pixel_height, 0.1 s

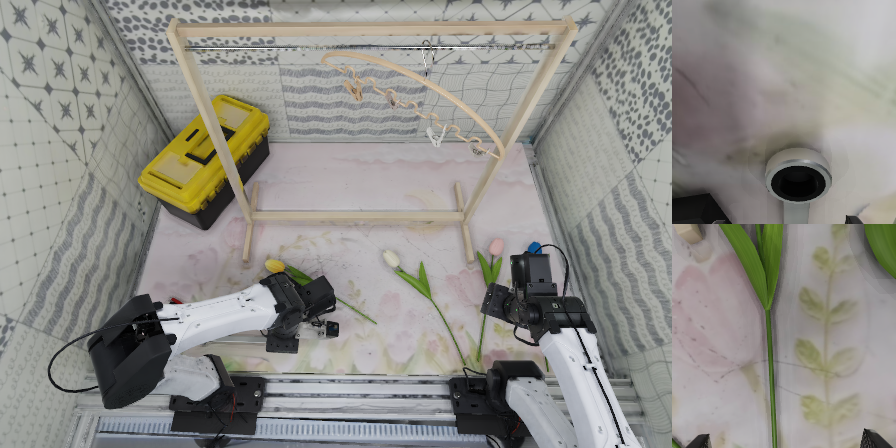R 361 816 267, 14 92 36, 93 0 -37, 69. L -131 874 220, -15 99 4, -3 4 -100, 53. Camera 921, -1 86 51, 100 1 0

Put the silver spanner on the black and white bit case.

R505305105500500500501 L263333062498503503491
